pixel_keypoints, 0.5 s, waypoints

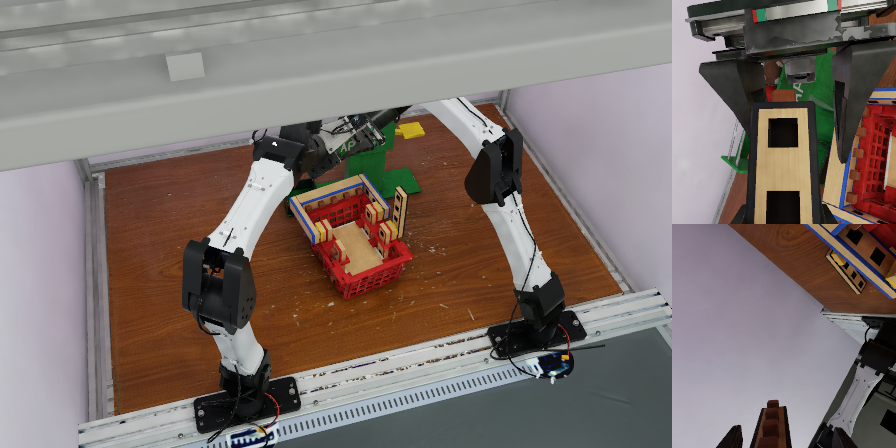R 1 -160 1333, -80 60 6, 60 80 -5, 50. L -24 -157 1274, 24 -21 95, 53 85 5, 31. Camera 1164, 1 -67 -74

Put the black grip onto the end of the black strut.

R553340512498375514521415508 L470387494491379493485366494
